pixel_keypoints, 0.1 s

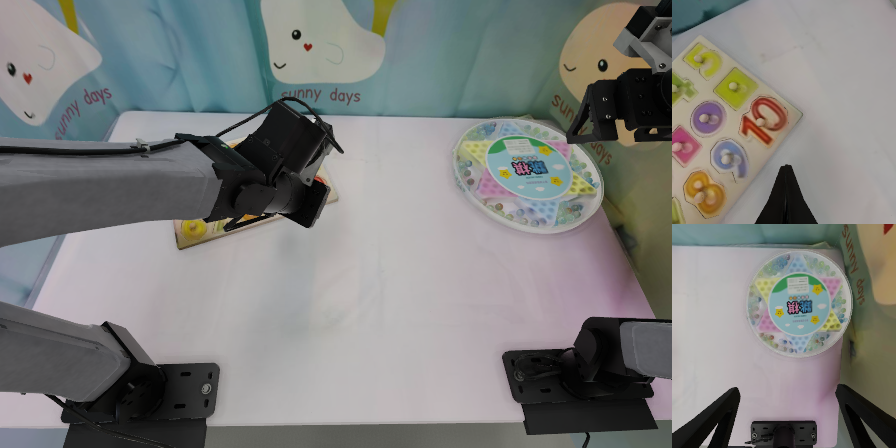R 355 -118 447, -4 17 98, 100 -2 4, 91. L -46 -43 582, 25 0 97, 87 43 -23, 0. Camera 546, 2 -52 -86

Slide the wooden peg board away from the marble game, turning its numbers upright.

R866284500729365500815364500 L497425569501422564487423554
